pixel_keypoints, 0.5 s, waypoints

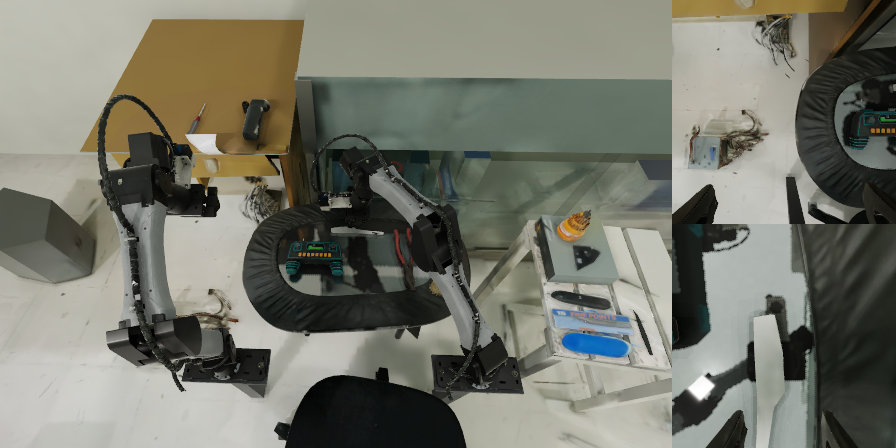R 44 -18 1108, -23 51 83, 2 -85 53, 47. L -311 -42 822, 3 7 100, 100 0 -3, 93. Camera 977, -2 -54 -84

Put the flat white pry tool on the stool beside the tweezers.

R524462510513513505513481511 L335460500
